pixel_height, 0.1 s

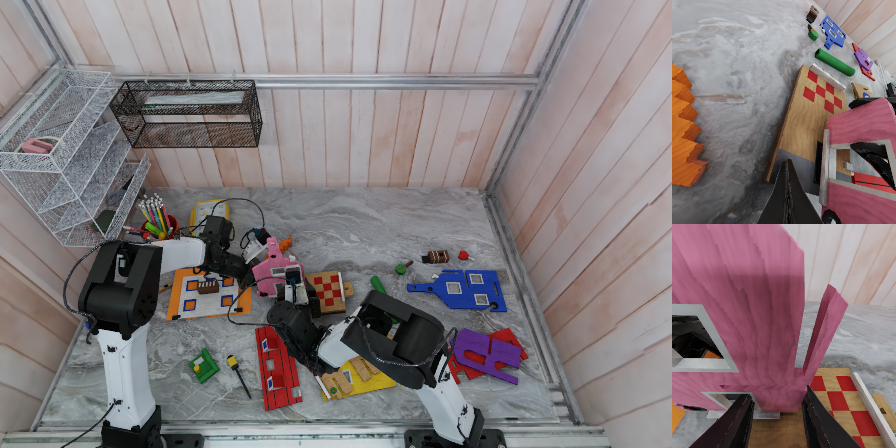R -97 803 467, -13 26 96, 99 0 13, 43. L -167 843 511, 81 59 5, 37 -45 -81, 2. Camera 877, 0 77 64, 100 0 0

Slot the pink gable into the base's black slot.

R297286068501500500488 L272280029498499503499
